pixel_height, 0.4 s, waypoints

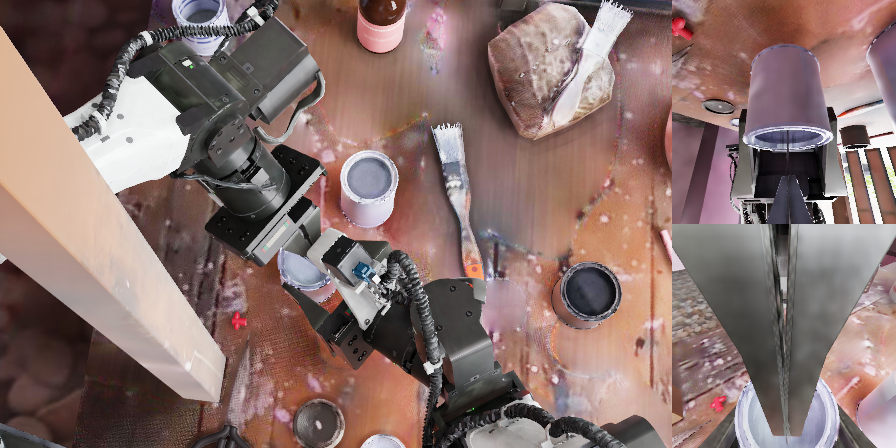R -21 911 226, -73 33 60, 64 1 77, 57. L -21 863 226, 48 79 -39, 64 -1 77, 0. Camera 980, 0 96 28, 100 0 0

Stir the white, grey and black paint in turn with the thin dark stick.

R314268068499500499488 L280235119493489506499
